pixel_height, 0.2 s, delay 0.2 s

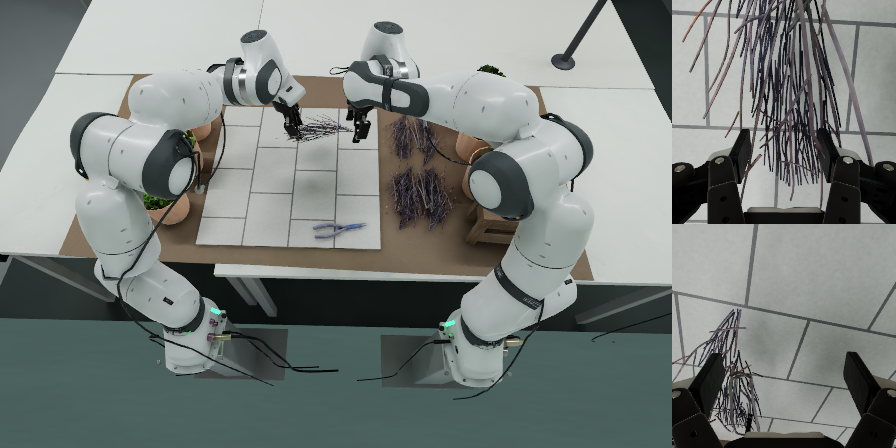R 45 886 768, -20 98 -4, 19 0 -98, 87. L -125 934 815, 23 97 -3, 1 -3 -100, 57. Camera 1036, 0 89 45, 100 0 0

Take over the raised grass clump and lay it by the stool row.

R352131150500500500499 L310140110504487504460
